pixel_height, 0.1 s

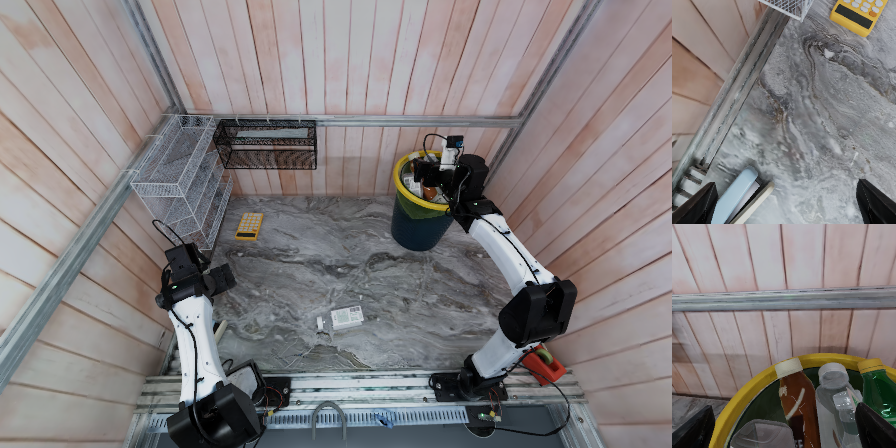R 291 520 654, -18 15 97, 98 9 17, 90. L -349 714 344, -24 85 48, 88 -2 47, 90. Camera 895, 1 78 62, 100 -1 0

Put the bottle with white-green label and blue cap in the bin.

R435171395496492490501 L211284181500500500501
